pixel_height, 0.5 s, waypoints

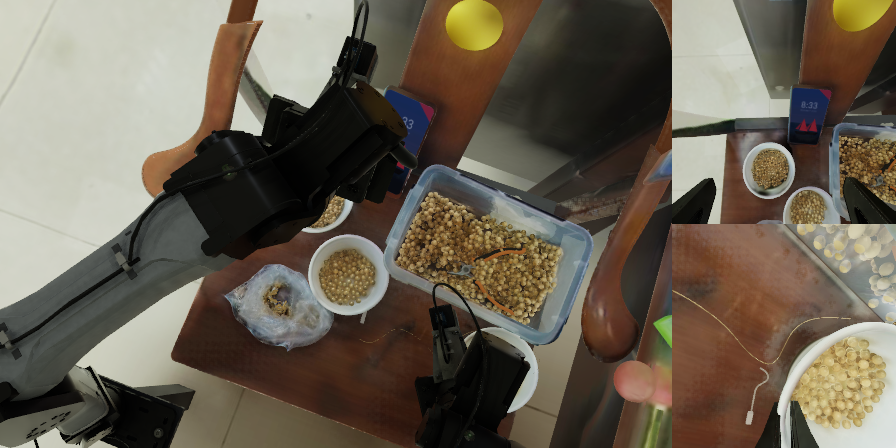R 171 828 -11, 20 94 26, 95 -25 17, 8. L 6 596 253, 22 76 61, 93 2 -36, 92. Camera 871, 0 97 24, 100 0 0

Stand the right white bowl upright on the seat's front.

R460378043500500500492 L368135208504500501500
